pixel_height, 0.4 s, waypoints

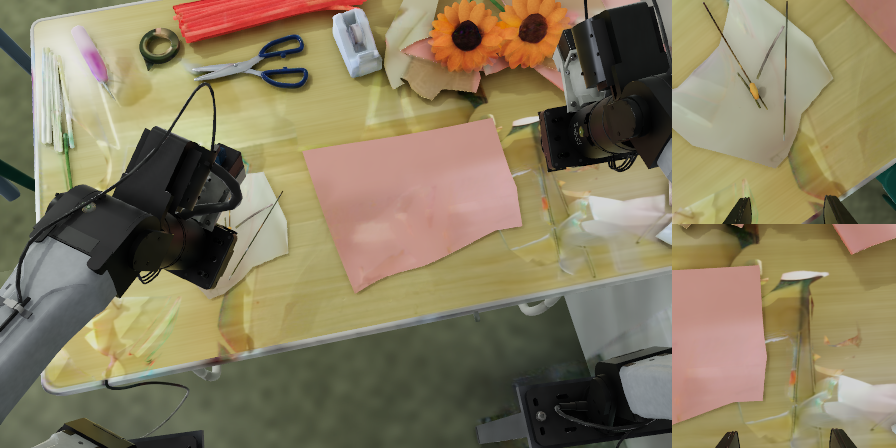R 263 678 363, 0 93 38, 99 -6 15, 47. L -166 709 241, 14 95 27, 90 0 -44, 39. Camera 852, -2 93 36, 100 2 0

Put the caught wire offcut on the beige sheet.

R567141173500500500501 L207241164505500498501
